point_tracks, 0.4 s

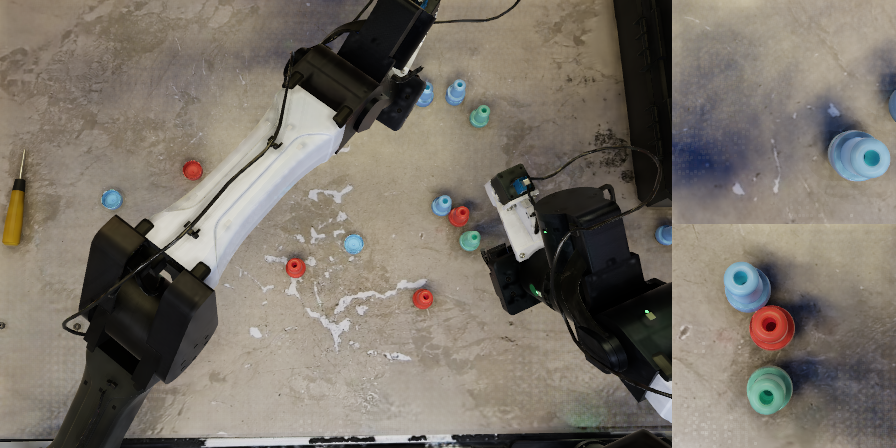R 202 30 679, -19 -22 96, 91 -40 9, 40. L 69 -183 736, 29 -27 92, 83 55 -10, 25. Camera 752, 1 -21 -98
0: (561.8, 280.5, 0.564)
1: (482.7, 259.3, 0.676)
2: (527.0, 239.2, 0.681)
10: (367.9, 86.6, 0.625)
11: (404.0, 91.9, 0.734)
12: (375.0, 73.5, 0.738)

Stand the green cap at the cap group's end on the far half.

0: (551.2, 287.8, 0.579)
1: (473.4, 263.5, 0.689)
2: (516.6, 243.0, 0.695)
10: (375.1, 89.4, 0.650)
11: (407.6, 94.9, 0.759)
12: (386.7, 80.3, 0.763)
